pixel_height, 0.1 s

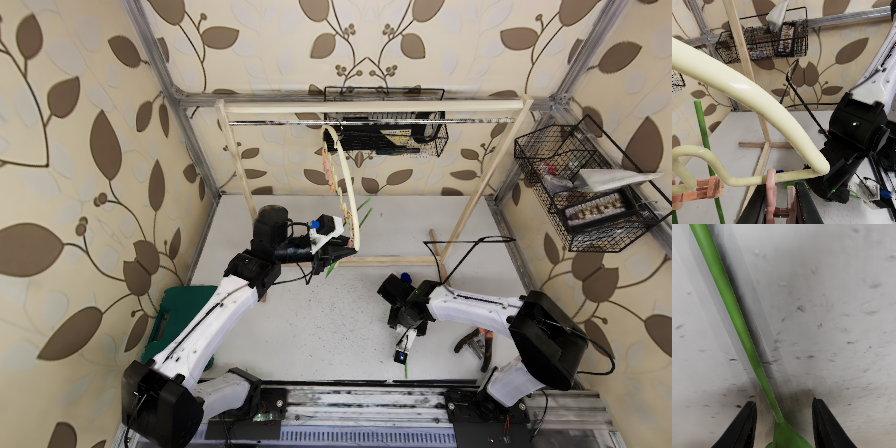R 197 878 334, 2 99 17, -95 -3 31, 39. L 32 560 391, 97 17 19, 16 14 -98, 19. Camera 900, 0 77 63, 100 0 0

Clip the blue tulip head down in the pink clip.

R402326009499501501501 L350248338491500500489
